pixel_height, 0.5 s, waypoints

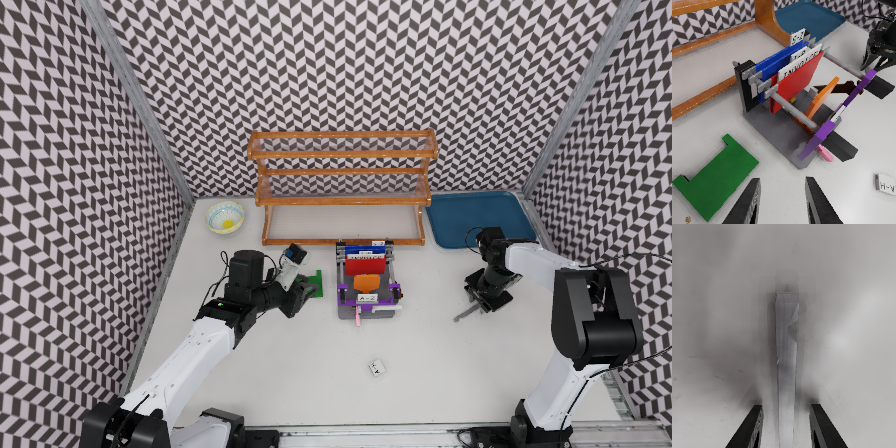R 358 861 424, 0 100 0, 49 0 -87, 35. L -78 713 406, 66 53 52, 68 -13 -72, 33. Camera 875, -2 77 64, 100 2 0

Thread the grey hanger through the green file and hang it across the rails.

R481299068513484506501 L291271087475427521501
